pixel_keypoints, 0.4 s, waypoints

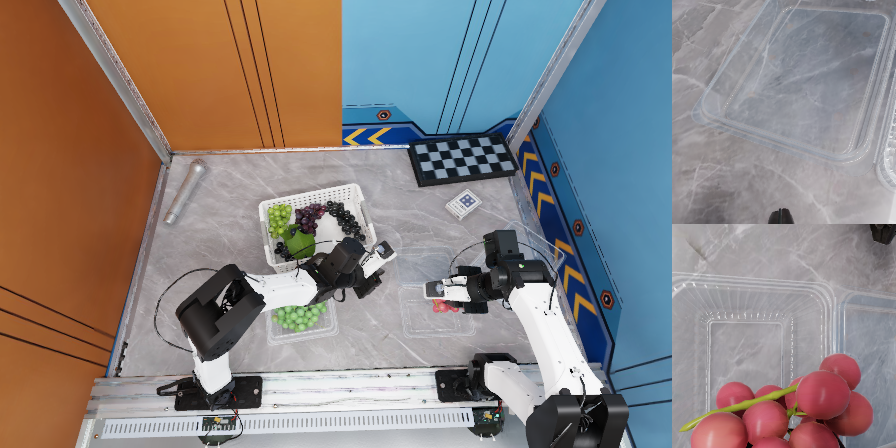R 257 167 878, -44 30 84, -5 -95 31, 29. L 114 126 974, 72 4 70, 44 76 -49, 0. Camera 976, -1 -50 -86

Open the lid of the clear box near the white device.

R650597491610621492607593489 L514574503548571504544561503
